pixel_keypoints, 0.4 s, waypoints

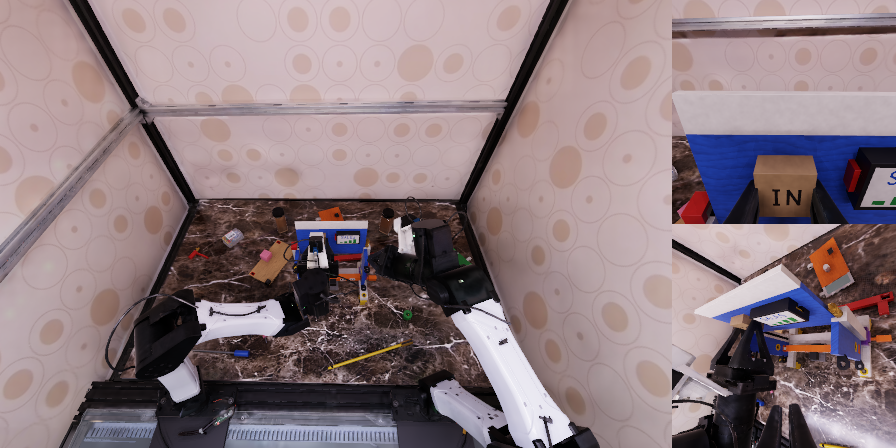R 91 84 680, -56 -5 82, 76 35 55, 4. L -45 53 776, -1 -77 64, 100 -1 0, 36. Camera 885, -1 -64 -77

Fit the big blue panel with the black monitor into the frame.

R578567500536552503541554497 L482591516488533514480533514
